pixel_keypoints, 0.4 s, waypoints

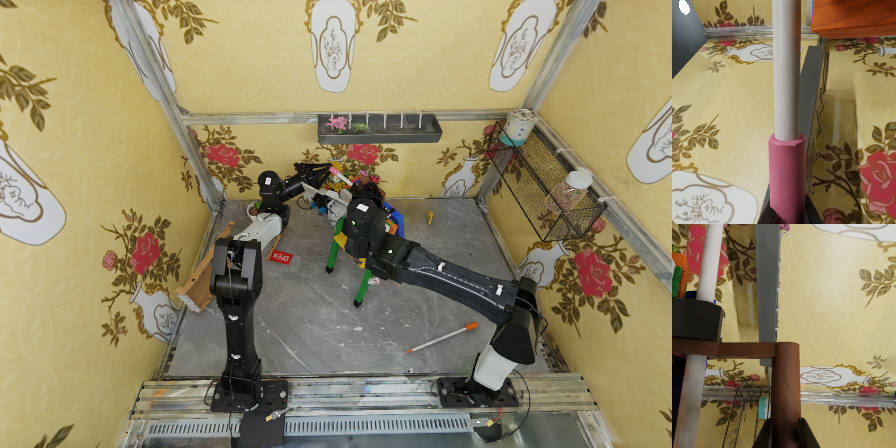R 87 -89 691, 22 -74 64, -5 -66 -75, 15. L -23 -167 836, 87 -48 9, 21 53 82, 15. Camera 889, -1 -65 -76

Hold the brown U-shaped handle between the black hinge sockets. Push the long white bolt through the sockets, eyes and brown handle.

R527501501535451491535442507 L458441505495417487493411502
